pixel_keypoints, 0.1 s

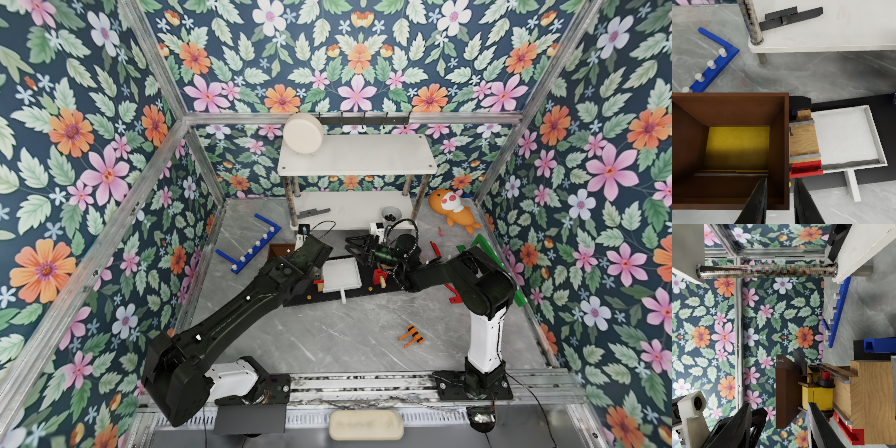R 44 66 891, -94 -28 22, -1 63 78, 39. L -91 111 805, -6 -7 100, 100 2 7, 21. Camera 908, 0 -63 -78

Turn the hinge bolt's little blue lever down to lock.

R549547500514521496513539504 L467570502479553501462553501
